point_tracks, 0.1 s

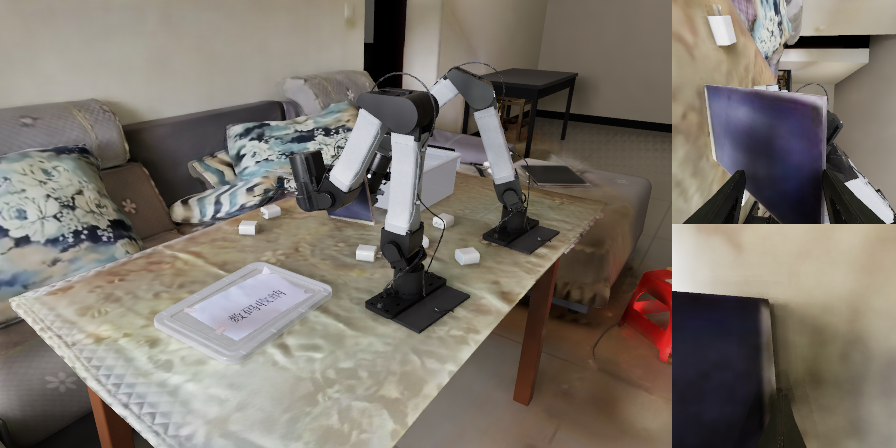R 59 -25 1440, -36 87 33, 49 -13 86, 0. L -14 -107 1277, 24 -28 93, 3 -96 -29, 63. Camera 553, 0 -92 -39
0: (373.0, 177.4, 1.400)
1: (355.0, 215.8, 1.432)
2: (358.2, 215.0, 1.449)
10: (317.4, 192.3, 1.166)
11: (330.8, 165.4, 1.265)
12: (330.0, 197.8, 1.290)

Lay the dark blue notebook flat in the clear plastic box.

0: (372.3, 180.8, 1.394)
1: (355.1, 220.1, 1.420)
2: (358.2, 219.5, 1.437)
10: (311.9, 186.3, 1.157)
11: (324.6, 158.8, 1.255)
12: (322.1, 191.5, 1.282)
